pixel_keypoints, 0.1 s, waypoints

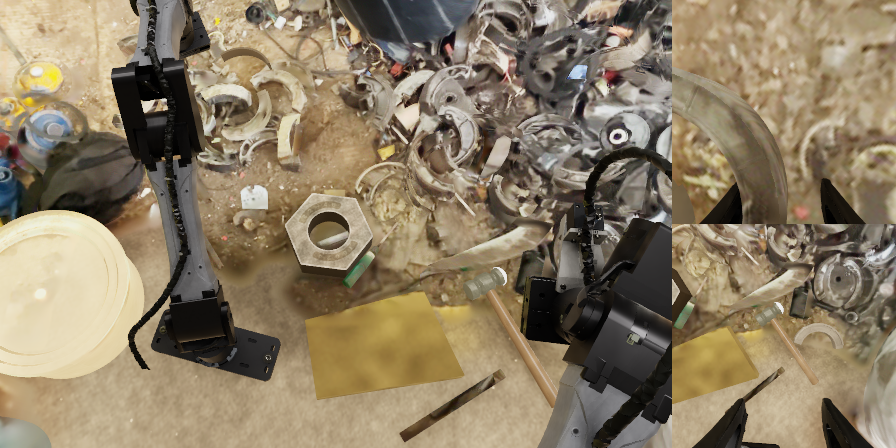R 257 92 668, 10 -1 99, 99 10 -10, 55. L -301 -336 1113, -18 6 98, 90 -39 18, 54. Camera 928, 0 -38 -93

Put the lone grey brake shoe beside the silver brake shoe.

R766622616705628593758607599 L347187437373216445332237443
